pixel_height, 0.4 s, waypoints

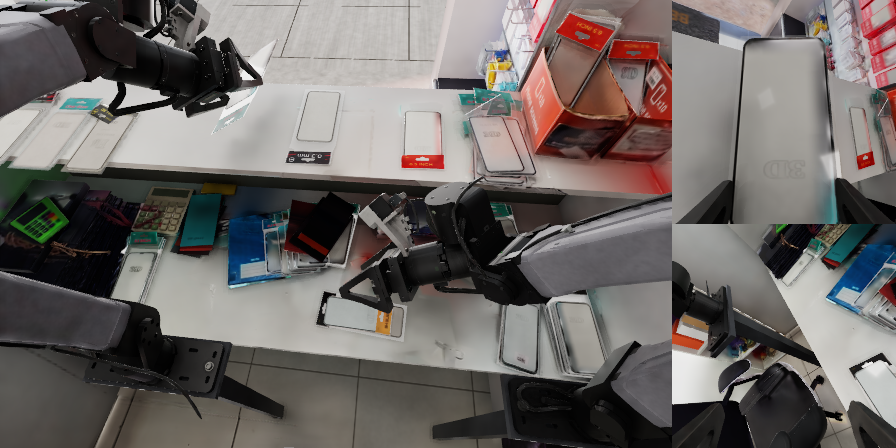R 14 500 221, -87 48 4, 38 63 68, 91. L -170 333 476, 51 66 55, 84 -52 -15, 74. Camera 804, -4 84 54, 100 5 0

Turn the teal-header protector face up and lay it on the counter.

R355289245526485484501 L217097438501498531495
